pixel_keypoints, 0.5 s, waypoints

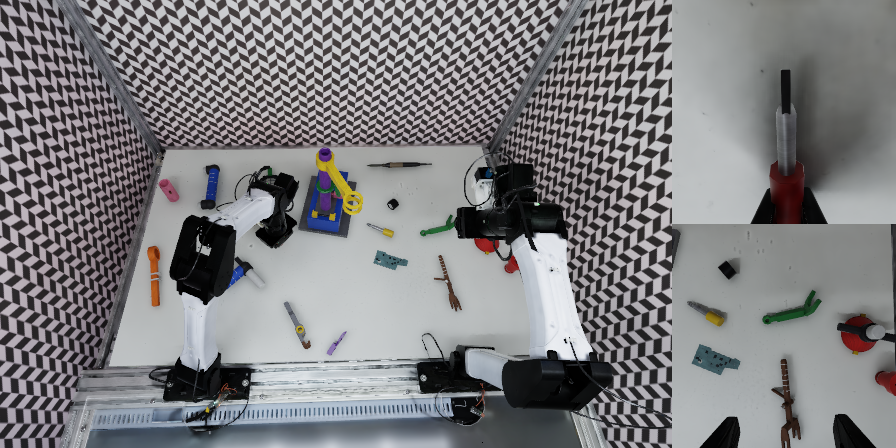R 310 -1 810, -4 3 100, 100 -3 4, 59. L -165 52 1032, -3 49 87, 64 -66 39, 15. Camera 943, 2 -49 -87

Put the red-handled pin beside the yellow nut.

R659496499617500499651498499 L438497498450518500438535496
